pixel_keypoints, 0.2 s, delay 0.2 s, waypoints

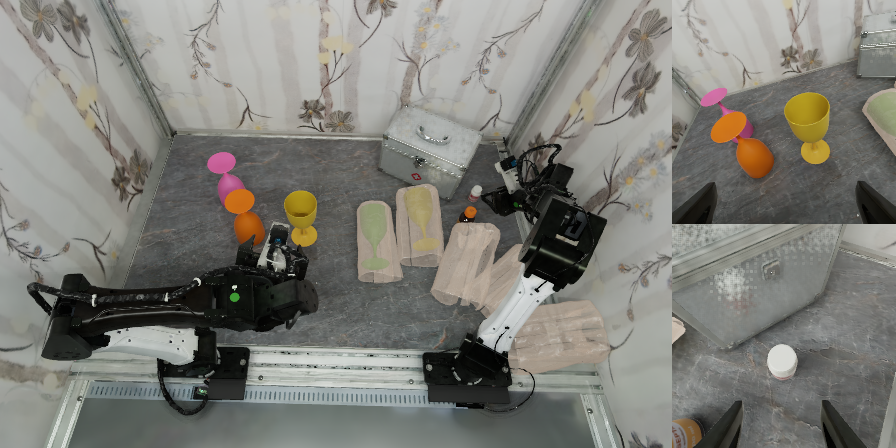R 445 -84 1085, -37 -22 90, 89 -37 27, 50. L -126 46 796, 3 -61 79, 96 23 14, 94. Camera 951, 1 -53 -85

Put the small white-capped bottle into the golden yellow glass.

R676460546636457543652445540 L430597501466542501415524502
